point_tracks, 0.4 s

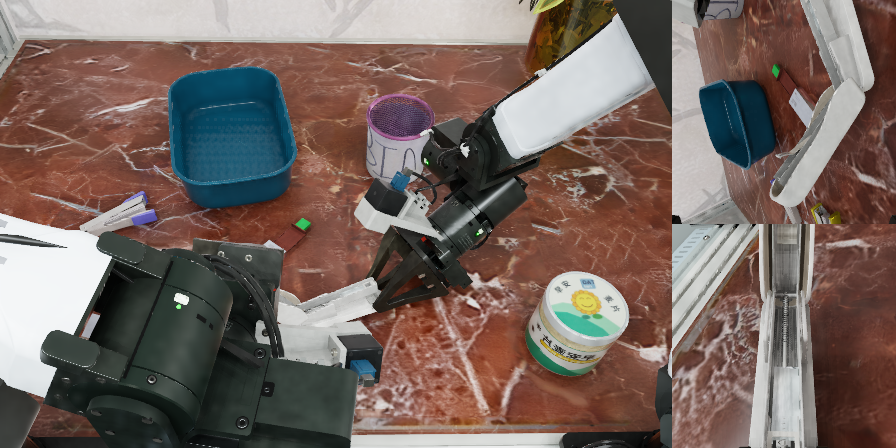R 47 78 637, -76 65 5, -38 -49 78, 29. L -74 70 492, 9 -21 97, -10 97 22, 93. Camera 571, 2 -65 -76
0: (459.8, 223.6, 0.632)
1: (387.5, 306.7, 0.618)
2: (368.5, 281.1, 0.656)
10: (207.9, 368.9, 0.375)
11: (246.2, 364.6, 0.504)
12: (255.3, 241.9, 0.479)

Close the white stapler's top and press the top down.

0: (476.3, 215.2, 0.608)
1: (387.6, 283.1, 0.593)
2: (380.7, 274.9, 0.611)
10: (210.9, 362.7, 0.373)
11: (253.6, 358.7, 0.502)
12: (258.6, 234.8, 0.476)
